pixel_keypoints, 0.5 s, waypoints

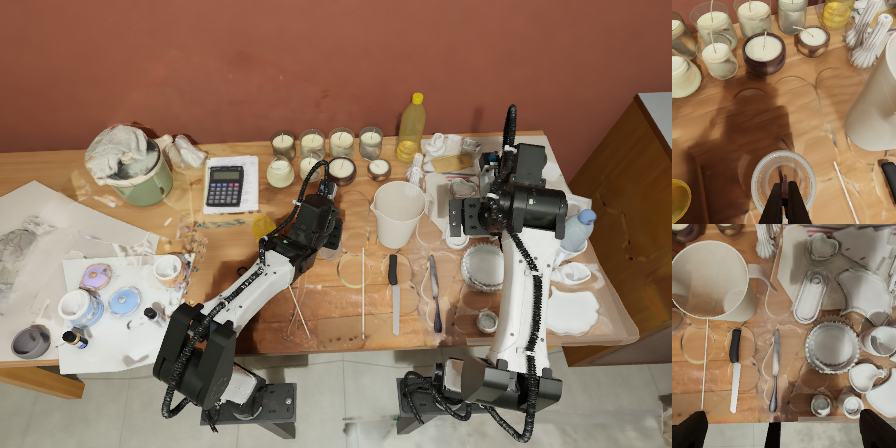R 275 -8 796, 0 5 100, 100 -2 0, 94. L -21 -10 970, 23 -30 92, 96 24 -16, 4. Camera 1000, -2 -52 -85

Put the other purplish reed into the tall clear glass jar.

R664487500610494500670493500 L476525516494498514487496513
